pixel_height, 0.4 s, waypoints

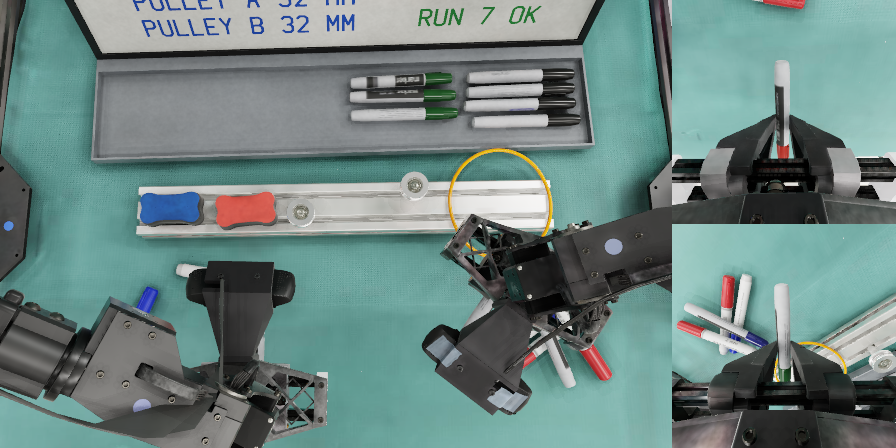R 170 588 50, 0 100 1, -80 0 60, 13. L -88 599 -57, -2 100 1, 100 2 -2, 12. Camera 681, -1 98 20, 100 1 0

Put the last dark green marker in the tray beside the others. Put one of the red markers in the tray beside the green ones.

R447171105505557506487 L255390082500500500488
